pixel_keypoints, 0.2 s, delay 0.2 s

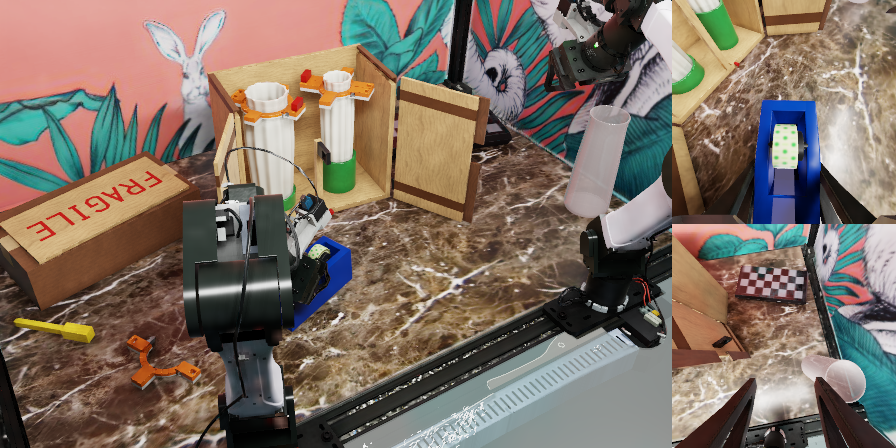R 376 -230 1137, -21 28 94, 94 -21 27, 63. L -41 77 1082, 43 16 89, 80 38 -46, 56. Camera 797, 0 -78 -62

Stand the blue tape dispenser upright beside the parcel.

R771233500707296499751284501 L433571510489591511459567505
